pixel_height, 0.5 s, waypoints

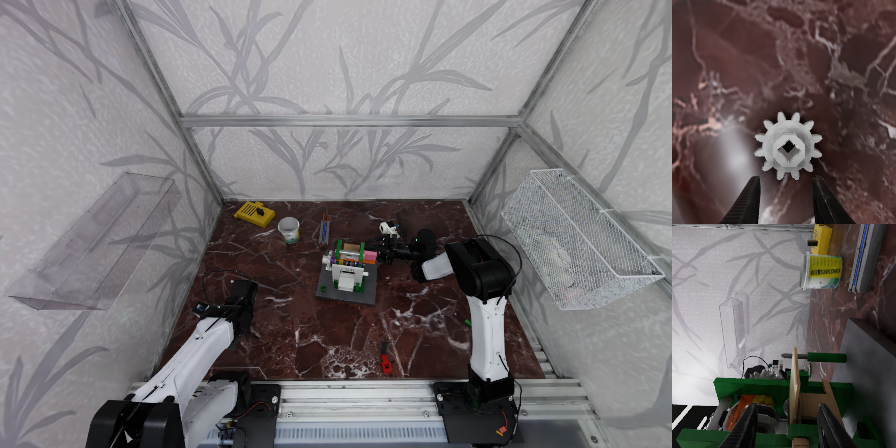R 112 685 467, -99 -1 13, -1 100 4, 43. L -310 758 219, -43 89 17, 36 -1 93, 37. Camera 800, 0 77 64, 100 0 0

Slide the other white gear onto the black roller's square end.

R368247114500500500501 L228327029501500505499
